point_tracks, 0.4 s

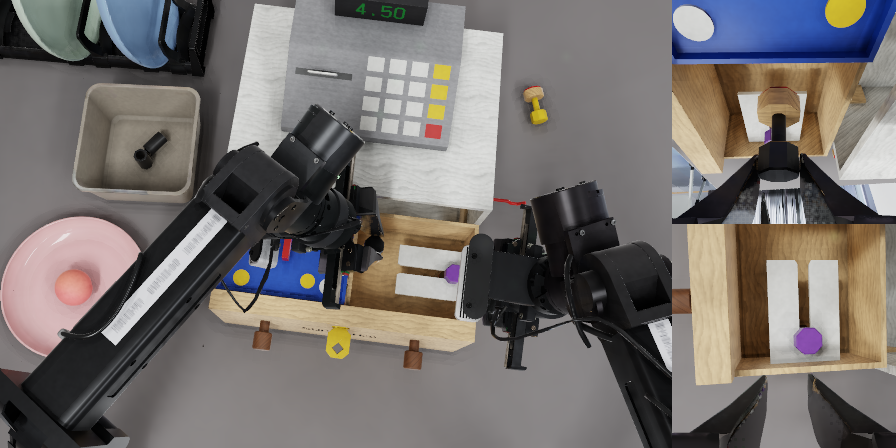R 172 73 744, -30 12 95, 16 -97 17, 25. L 46 24 740, 53 27 80, 10 -96 26, 22. Camera 907, 2 -28 -96
0: (550.2, 284.6, 0.631)
1: (483.3, 306.8, 0.740)
2: (488.0, 268.4, 0.748)
10: (317.8, 215.4, 0.644)
11: (377.8, 227.8, 0.745)
12: (374.6, 263.0, 0.735)

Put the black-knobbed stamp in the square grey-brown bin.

0: (544.2, 273.1, 0.642)
1: (477.9, 301.3, 0.749)
2: (481.9, 263.1, 0.759)
10: (282.7, 196.6, 0.617)
11: (343.3, 216.5, 0.721)
12: (341.9, 234.0, 0.716)
